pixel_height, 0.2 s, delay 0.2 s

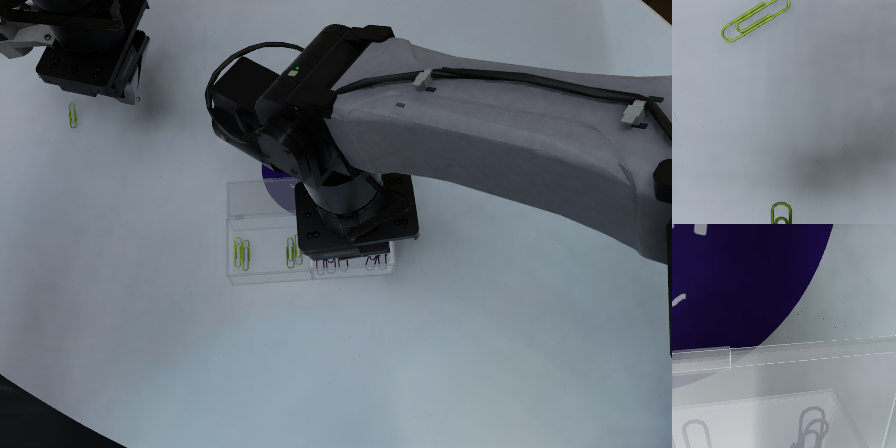R 34 549 192, 18 98 -1, 98 -18 9, 0. L -211 509 339, -1 100 -1, 22 1 97, 7. Camera 567, 0 93 36, 100 0 0

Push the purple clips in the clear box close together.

R373239014502501498500 L126091056501500500496
